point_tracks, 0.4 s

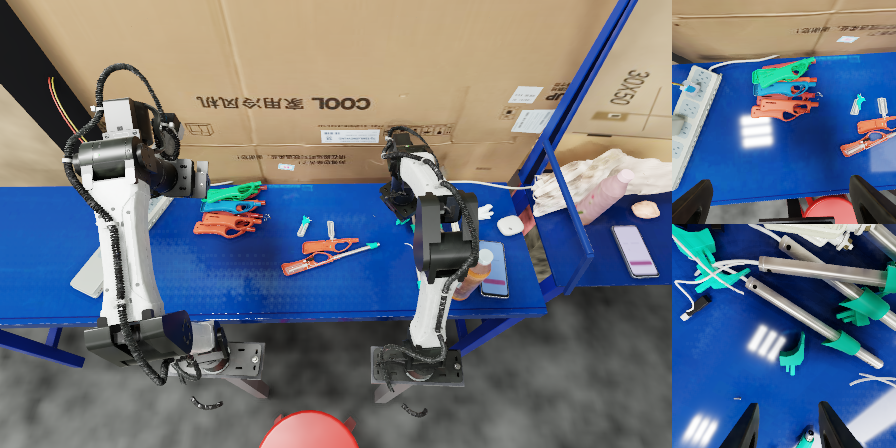R 166 -29 1040, 6 44 89, 57 72 -40, 39. L -302 -81 769, 1 1 100, 100 3 -1, 94. Camera 951, 2 -48 -88
0: (402.8, 189.4, 0.932)
1: (391.6, 205.2, 1.051)
2: (405.8, 221.1, 1.028)
10: (152.9, 174.3, 0.649)
11: (211.2, 183.7, 0.768)
12: (153.5, 182.0, 0.769)

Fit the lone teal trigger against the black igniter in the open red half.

0: (404.4, 188.5, 0.934)
1: (394.0, 203.5, 1.054)
2: (408.7, 219.2, 1.031)
10: (152.9, 174.3, 0.648)
11: (211.2, 183.7, 0.768)
12: (153.5, 182.0, 0.769)
